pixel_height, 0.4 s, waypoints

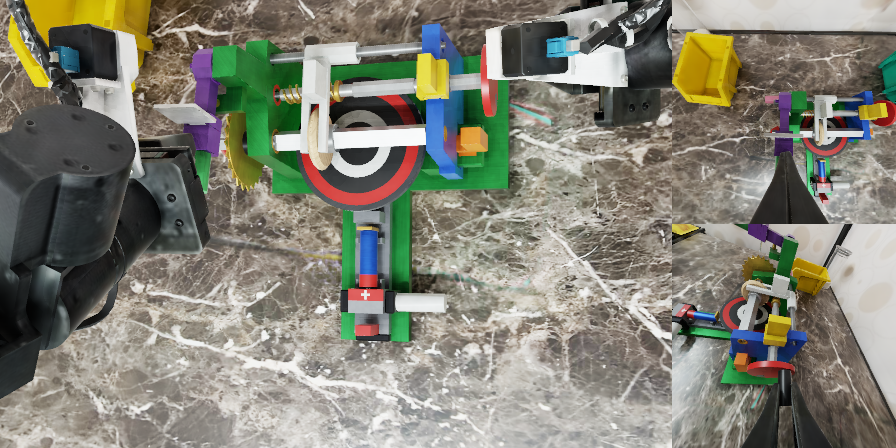R -43 576 167, -86 49 14, 1 -26 97, 13. L -282 489 95, 1 82 57, 100 0 -3, 0. Camera 692, -31 95 8, 95 32 0

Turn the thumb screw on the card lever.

R527050104500500500487 L189153190500500500500
